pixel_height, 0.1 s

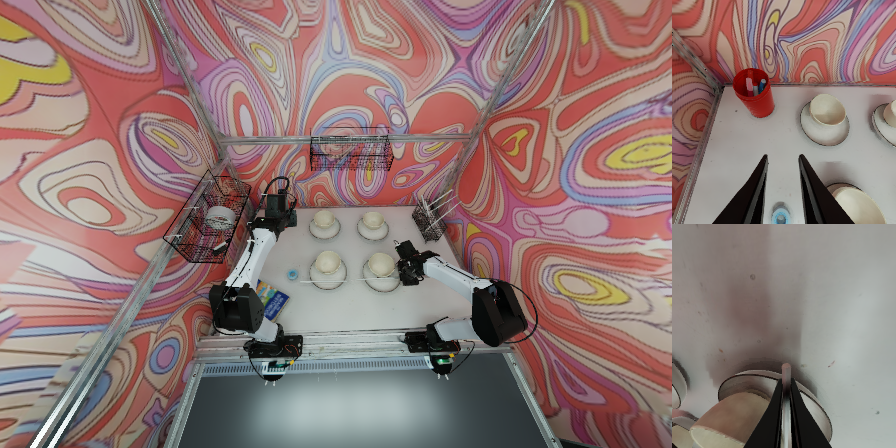R 308 832 383, 6 97 22, 5 22 -98, 7. L -210 618 566, -3 64 77, 100 0 4, 30. Camera 882, 0 76 64, 100 0 0

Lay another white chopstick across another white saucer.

R405280044496499497493 L288216264500500500501
